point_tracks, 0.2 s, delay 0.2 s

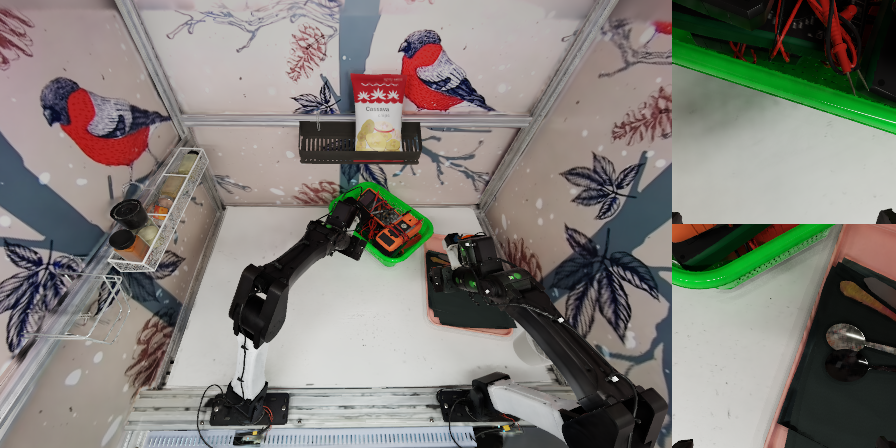R 316 147 787, -11 11 99, 98 -13 13, 79. L 38 68 918, 26 18 95, 87 39 -31, 88. Camera 887, 1 -64 -77
0: (470.3, 278.8, 0.668)
1: (429.3, 277.6, 0.781)
2: (461.2, 272.3, 0.793)
10: (338.3, 239.7, 0.804)
11: (361.8, 250.9, 0.901)
12: (333.4, 237.6, 0.935)

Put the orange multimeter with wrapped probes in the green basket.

0: (470.3, 278.7, 0.668)
1: (429.3, 277.5, 0.781)
2: (461.1, 272.2, 0.793)
10: (337.3, 238.8, 0.801)
11: (361.1, 249.6, 0.898)
12: (332.2, 236.7, 0.932)
